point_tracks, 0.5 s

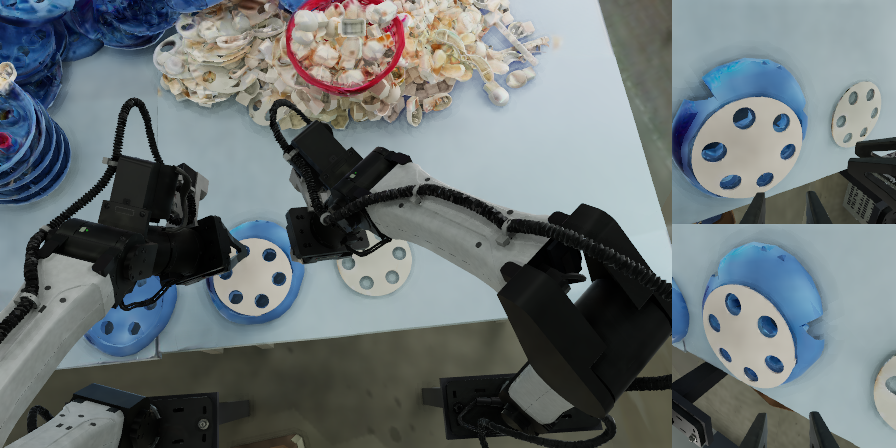R -44 40 759, -42 39 82, 87 -9 49, 26. L -143 41 736, 45 8 89, 86 -30 -41, 25. Camera 829, -1 -29 -96
0: (341.1, 218.1, 0.660)
1: (290.0, 254.2, 0.747)
2: (319.0, 250.5, 0.770)
10: (167.3, 251.2, 0.630)
11: (244.5, 249.3, 0.727)
12: (218.8, 258.6, 0.746)

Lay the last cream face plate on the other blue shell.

0: (415.8, 245.0, 0.656)
1: (359.9, 251.6, 0.759)
2: (387.1, 262.6, 0.772)
10: (260.7, 206.1, 0.669)
11: (315.4, 242.3, 0.761)
12: (288.2, 237.9, 0.781)
